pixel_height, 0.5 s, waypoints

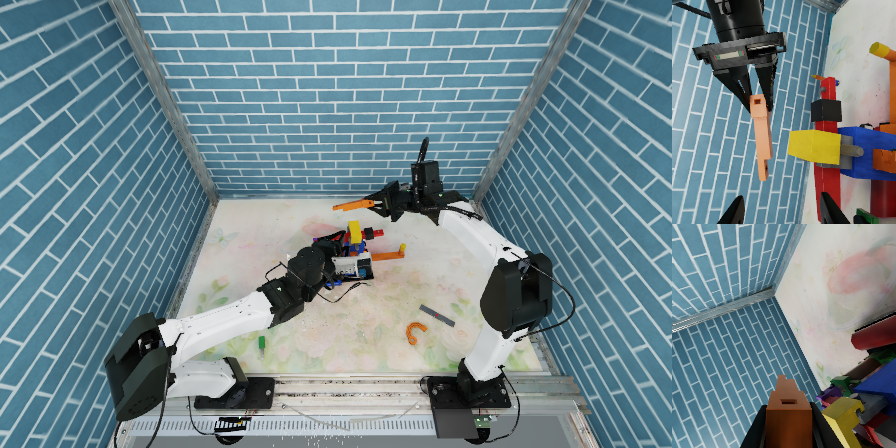R 95 581 571, -79 45 41, 26 86 -44, 24. L 17 586 429, 50 18 85, 21 92 -32, 47. Camera 861, 0 77 64, 100 1 0

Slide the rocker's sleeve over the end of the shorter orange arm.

R400204300544485517476 L370243270529465515501
